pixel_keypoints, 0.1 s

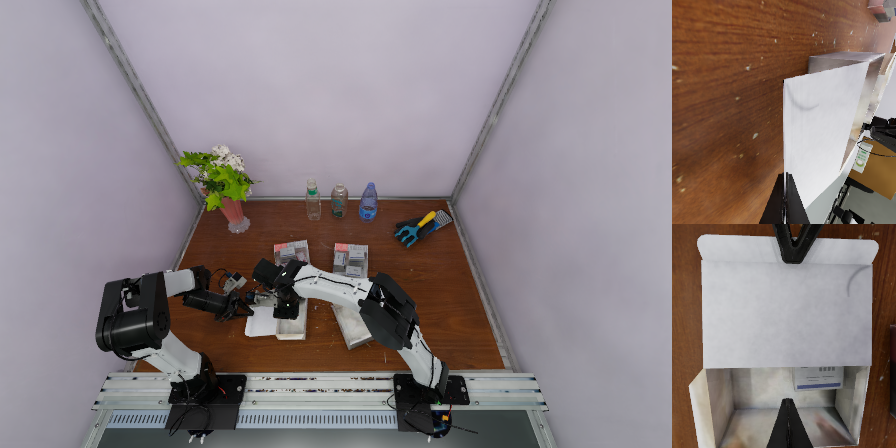R -159 265 825, -23 58 78, -1 -80 60, 0. L -277 285 856, 77 42 49, 64 -50 -58, 1. Camera 889, 0 -64 -77

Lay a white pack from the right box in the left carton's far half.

R453607499449633499449624499 L378617500415632503414633497
